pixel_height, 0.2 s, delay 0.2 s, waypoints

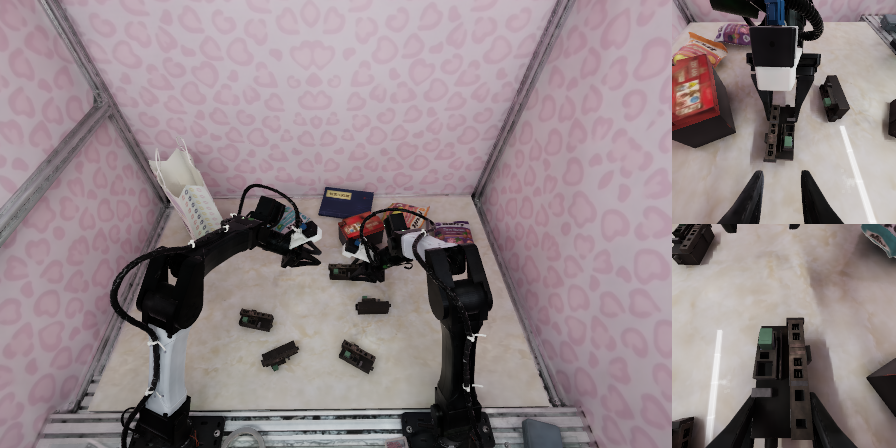R 46 841 524, -74 67 4, 9 4 100, 41. L -64 768 526, 84 54 -3, -3 -2 -100, 32. Camera 880, -1 76 65, 100 1 0

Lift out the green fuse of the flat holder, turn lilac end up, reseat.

R353270047503499506459 L329261101500504500499
